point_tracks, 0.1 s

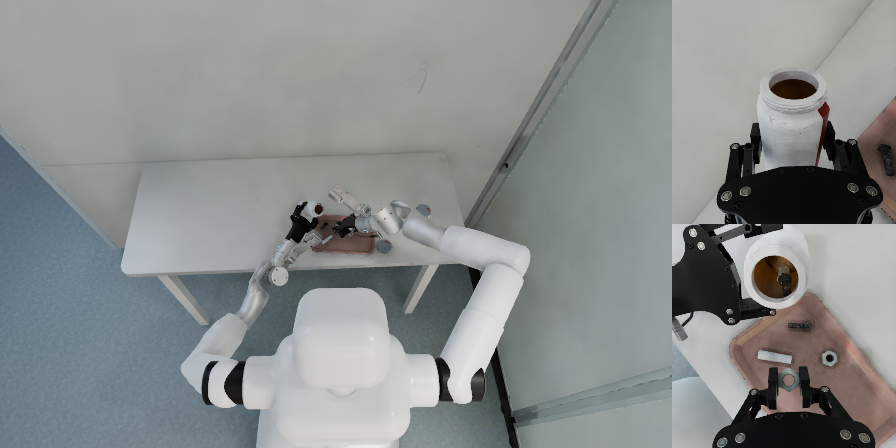R 7 9 1338, -53 7 84, 59 -68 43, 18. L -88 -44 1362, 42 -80 43, 66 60 46, 52. Camera 1257, 2 -51 -86
0: (359.2, 224.1, 1.236)
1: (334.8, 230.7, 1.329)
2: (341.6, 222.8, 1.346)
10: (293.1, 239.9, 1.310)
11: (317.1, 217.5, 1.379)
12: (302.4, 204.3, 1.346)

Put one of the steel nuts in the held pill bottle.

0: (348.7, 210.8, 1.196)
1: (327.6, 217.3, 1.296)
2: (331.5, 213.2, 1.304)
10: (293.1, 239.9, 1.310)
11: (313.1, 213.8, 1.370)
12: (306.6, 208.0, 1.355)
